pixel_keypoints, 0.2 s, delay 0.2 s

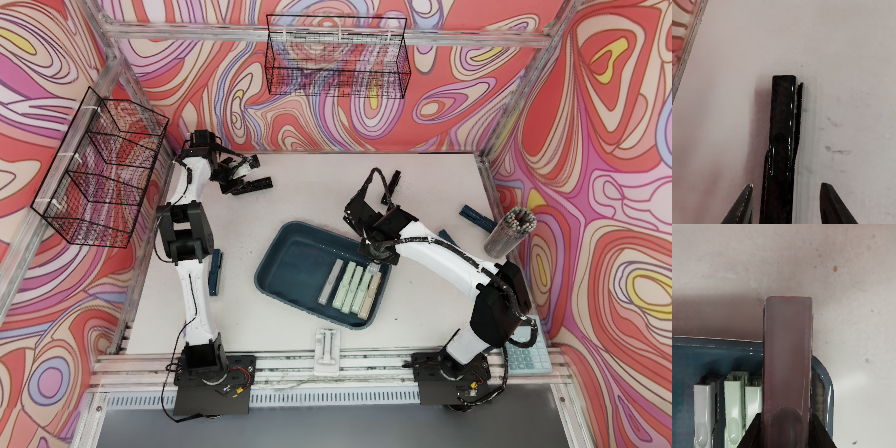R 118 75 944, 9 21 97, 94 31 -16, 25. L -300 -138 1146, 39 12 91, 33 91 -26, 43. Camera 980, 3 -52 -85

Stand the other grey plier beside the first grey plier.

R520537496520543495528548497 L383423500411452499406423501
